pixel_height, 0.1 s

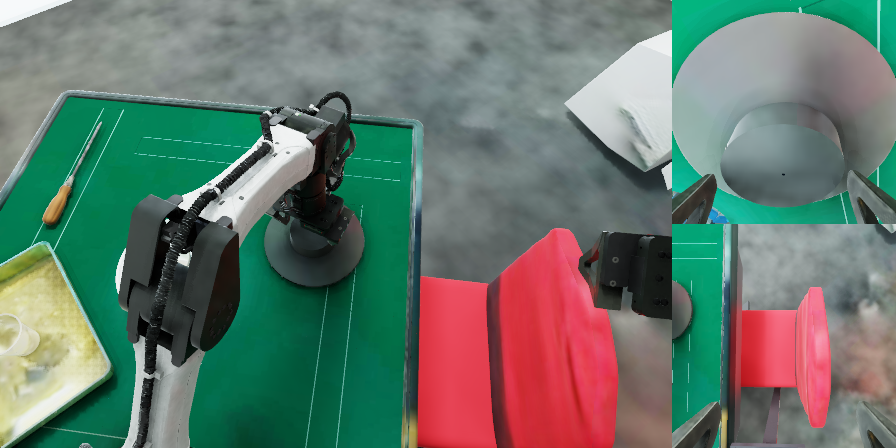R 306 378 149, 7 87 48, 99 -2 -12, 94. L -47 644 333, -2 100 -4, 90 0 -43, 94. Camera 698, 0 88 47, 100 0 0

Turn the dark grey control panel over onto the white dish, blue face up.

R637269320 L312232037502500498501
